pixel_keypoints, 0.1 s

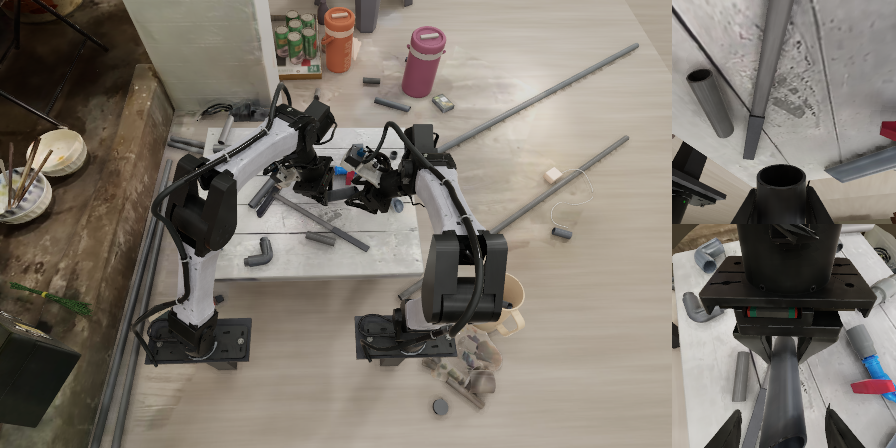R 40 -72 872, -74 8 67, 32 -83 45, 53. L -25 -65 930, 31 54 78, 32 -84 45, 27. Camera 1177, 2 -47 -88

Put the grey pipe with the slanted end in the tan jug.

R562441502513471504522435500 L471411500492451497488468503
